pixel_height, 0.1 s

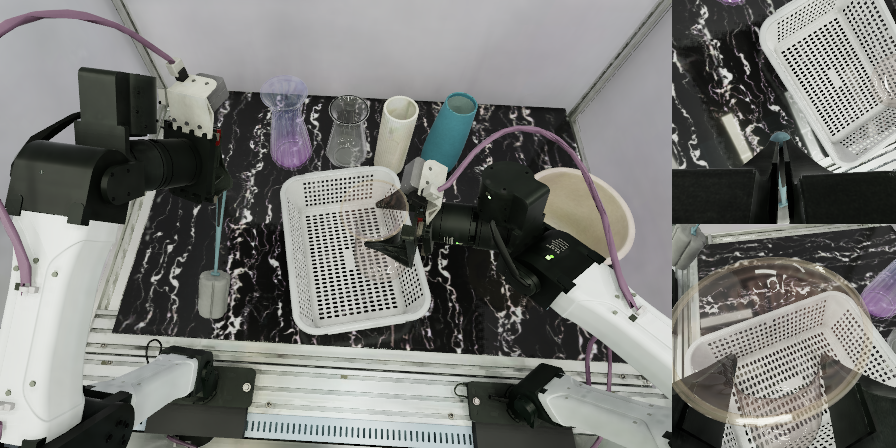R 71 524 265, -93 26 27, 26 -5 96, 68. L -159 478 316, 40 69 60, 90 -17 -41, 1. Camera 810, 1 89 45, 100 -2 0

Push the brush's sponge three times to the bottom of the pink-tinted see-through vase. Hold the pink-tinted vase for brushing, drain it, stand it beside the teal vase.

R398215308500513499459 L223183289486496508499
